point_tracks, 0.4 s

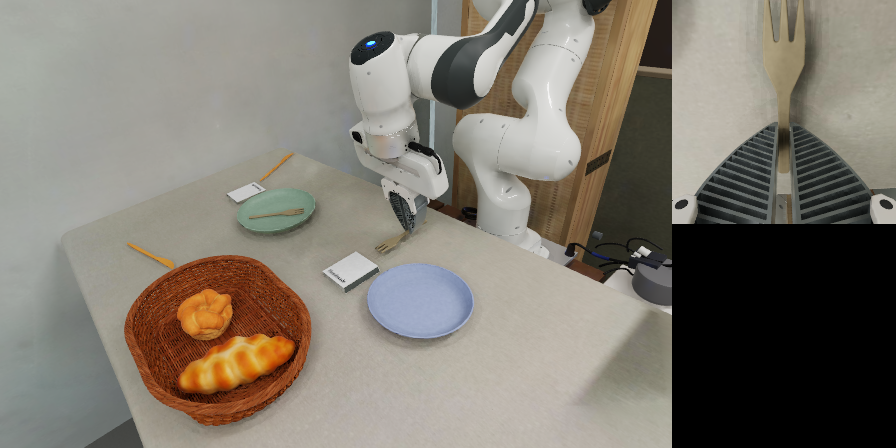R 157 2 830, 28 71 65, -58 -41 70, 9. Camera 514, -11 -82 -56
0: (402.2, 179.4, 0.753)
1: (417.4, 228.0, 0.820)
2: (407.3, 222.2, 0.840)

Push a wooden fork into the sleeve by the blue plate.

0: (401.0, 190.9, 0.755)
1: (415.7, 238.2, 0.823)
2: (406.4, 233.1, 0.841)
